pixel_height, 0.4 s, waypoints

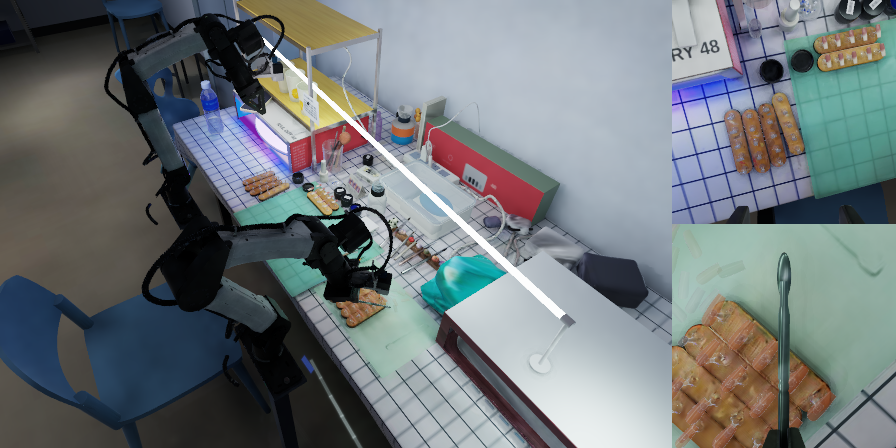R 39 819 588, 37 93 2, -23 12 -97, 4. L -223 612 1110, 38 92 1, 35 -13 -93, 41. Camera 907, 0 70 72, 100 1 0

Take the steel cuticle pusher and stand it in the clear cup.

R321249132537467476496 L286138270463533506499
